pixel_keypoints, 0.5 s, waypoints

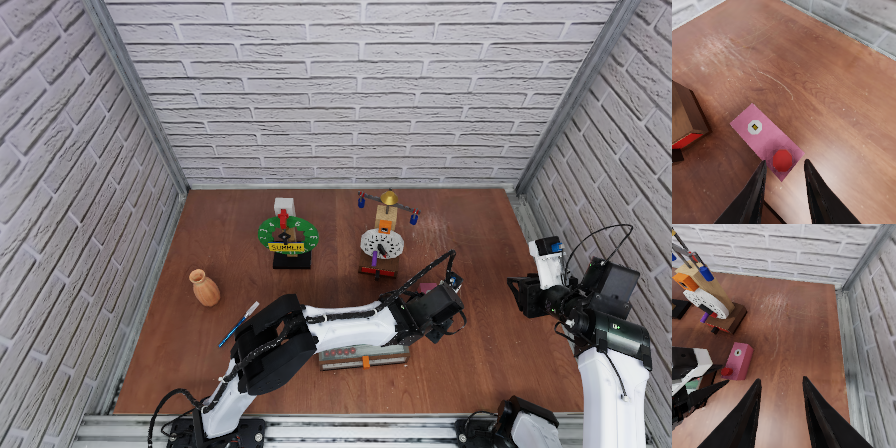R 390 119 739, -14 -21 97, 98 -15 11, 43. L 238 211 851, 48 7 87, 70 57 -43, 38. Camera 896, 0 -62 -79

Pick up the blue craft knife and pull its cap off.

R728622500672588500697581499 L507616490530633498513614494
